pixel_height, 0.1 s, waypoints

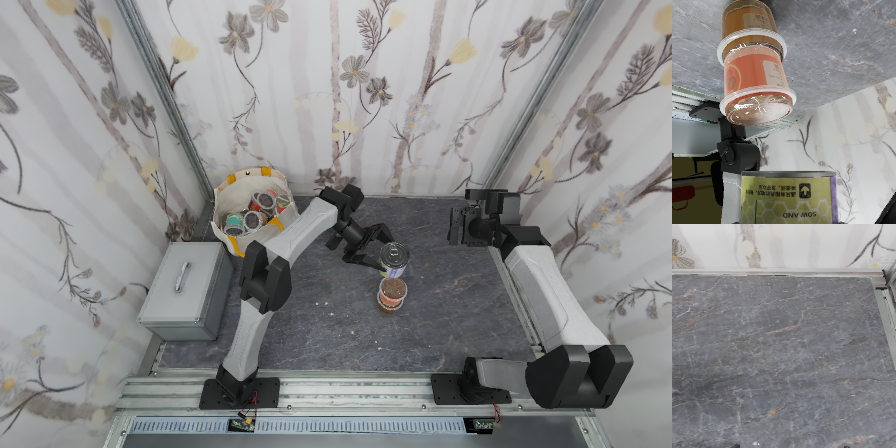R 373 649 495, 1 67 74, 100 -1 0, 74. L 153 645 423, 71 62 -33, 54 -18 82, 70. Camera 882, 1 77 64, 100 -2 0

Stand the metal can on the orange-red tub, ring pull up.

R463239233500500500500 L396263239485501501486
